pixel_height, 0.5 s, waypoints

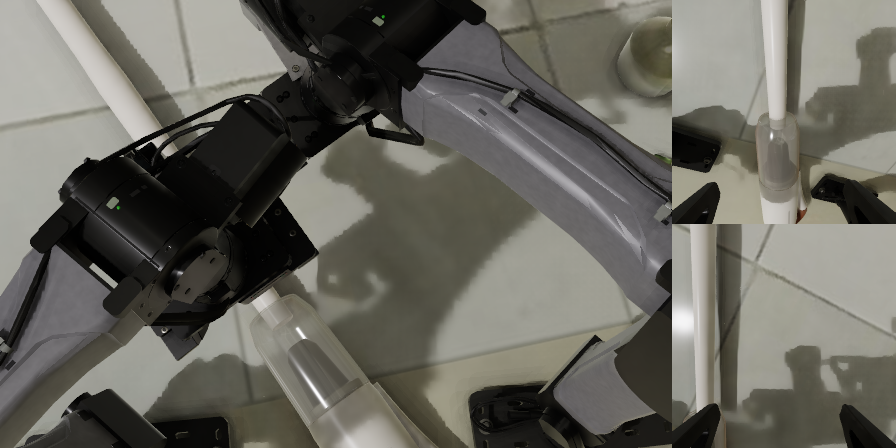R -17 670 314, -19 94 28, 79 -2 61, 91. L -80 679 156, 13 99 10, 80 -16 58, 91. Camera 850, 0 96 29, 100 0 0

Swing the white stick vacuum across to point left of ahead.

R341111190499503501501 L238278184500500498501
